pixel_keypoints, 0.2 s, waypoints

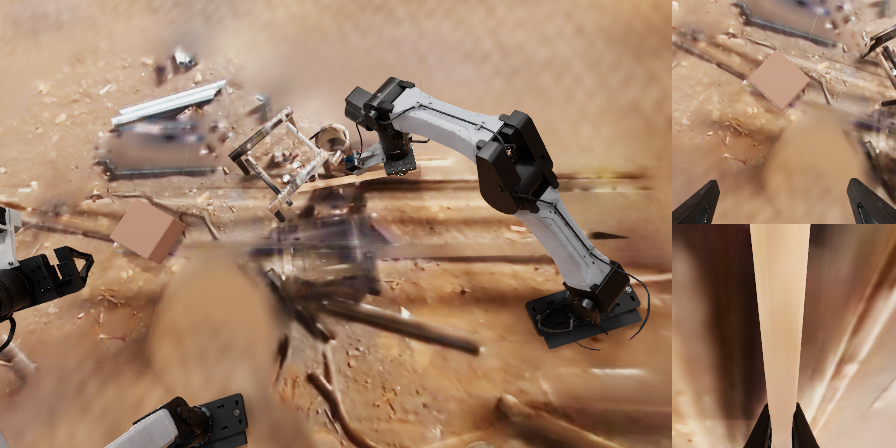R 151 -127 914, 26 34 90, -10 -92 38, 15. L -437 72 623, 0 -16 99, 96 -29 -4, 94. Camera 855, -14 -33 -94

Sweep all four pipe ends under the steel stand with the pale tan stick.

R554389482558436490559423482 L161606500259551500191584500
